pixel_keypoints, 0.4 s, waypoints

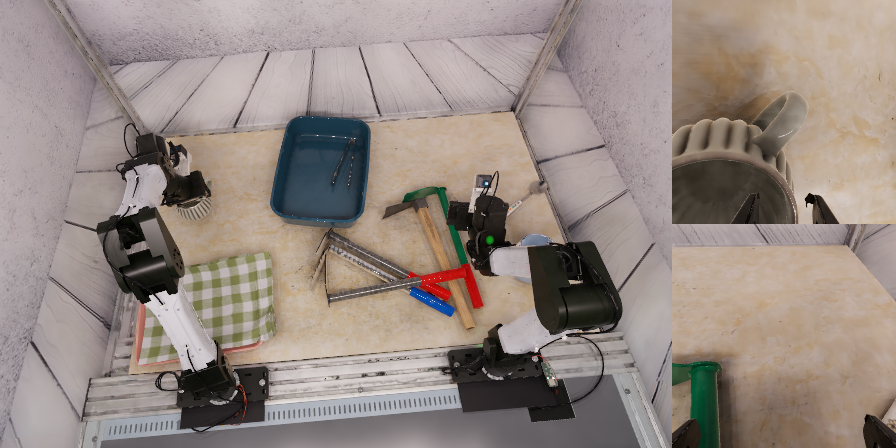R 355 -56 1031, 15 -54 83, 99 5 -15, 93. L -355 -76 1057, 22 12 97, 94 -27 -18, 34. Camera 960, -2 -48 -88

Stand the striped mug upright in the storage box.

R643506500 L343444509377455509361462507
